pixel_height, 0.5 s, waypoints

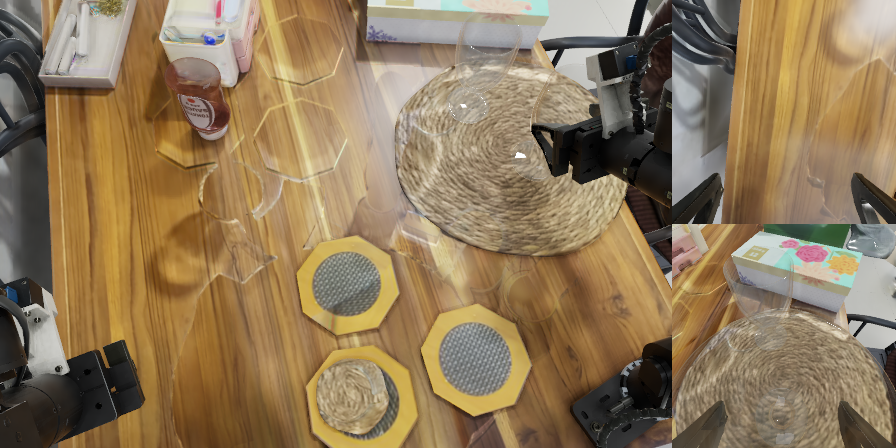R 294 560 385, -30 55 78, 93 1 36, 82. L -260 564 64, -13 94 30, 93 1 38, 93. Camera 714, 0 92 40, 100 0 0

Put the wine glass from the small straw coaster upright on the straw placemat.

R580102122504521500494 L085386149500499500500
